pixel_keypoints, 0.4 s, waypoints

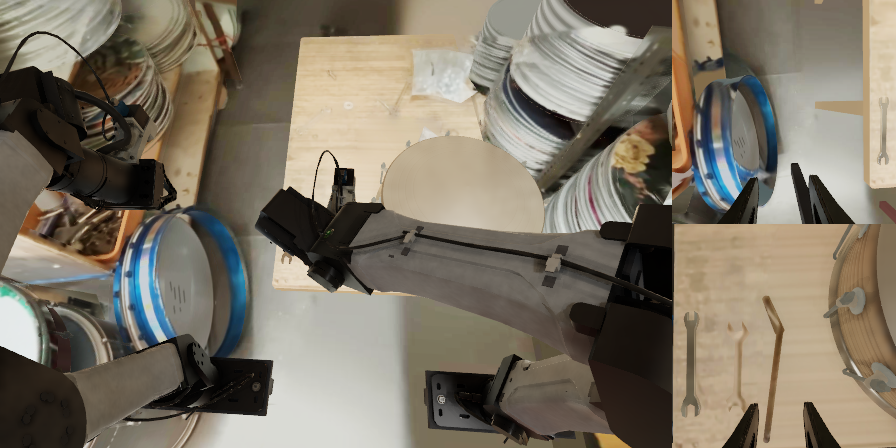R 10 24 575, 8 -11 99, 100 7 -7, 34. L -285 -48 539, 10 9 99, 99 1 -10, 38. Camera 603, -3 -44 -90

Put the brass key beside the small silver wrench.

R525507344504485375538489380 L266431500343456500308456500
